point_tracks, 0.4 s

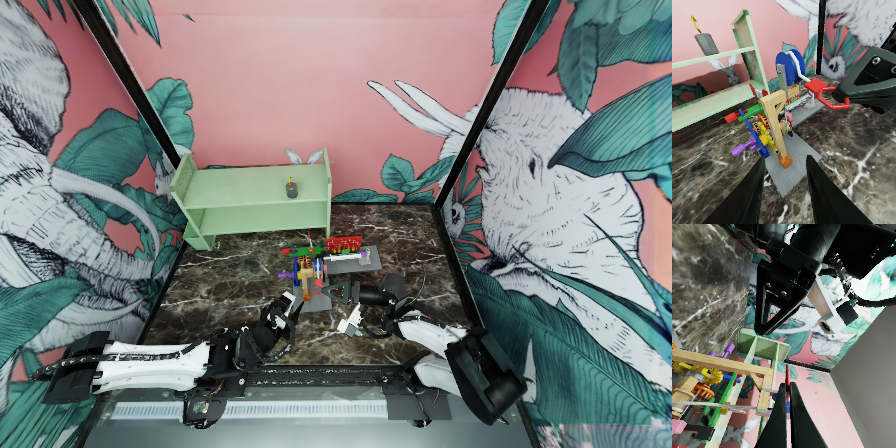R -27 190 705, -100 -9 0, 4 -36 -93, 3. L -121 226 724, 45 -52 73, 86 48 -18, 41. Camera 891, 2 -63 -77
0: (368.6, 294.9, 0.706)
1: (326.5, 291.5, 0.716)
2: (326.5, 290.6, 0.695)
10: (267.8, 336.6, 0.637)
11: (303.1, 307.4, 0.719)
12: (285.9, 296.1, 0.730)

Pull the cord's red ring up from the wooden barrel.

0: (368.4, 296.7, 0.720)
1: (327.2, 292.8, 0.732)
2: (327.1, 292.2, 0.713)
10: (267.8, 336.7, 0.637)
11: (302.9, 307.3, 0.719)
12: (286.0, 296.3, 0.730)
